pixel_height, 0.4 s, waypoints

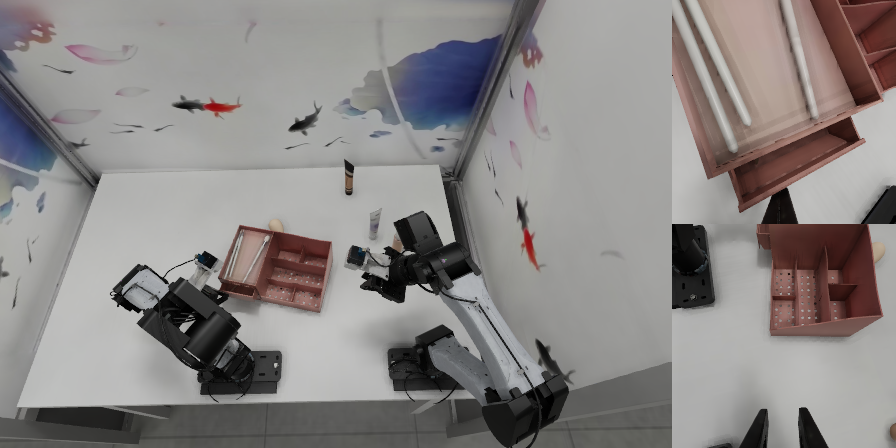R 51 784 328, -63 77 13, 19 0 98, 21. L -299 903 339, 54 76 36, 78 -31 -54, 0. Camera 990, -2 85 52, 100 2 0

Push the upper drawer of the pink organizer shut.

R367282206500500500501 L229291083508489485500
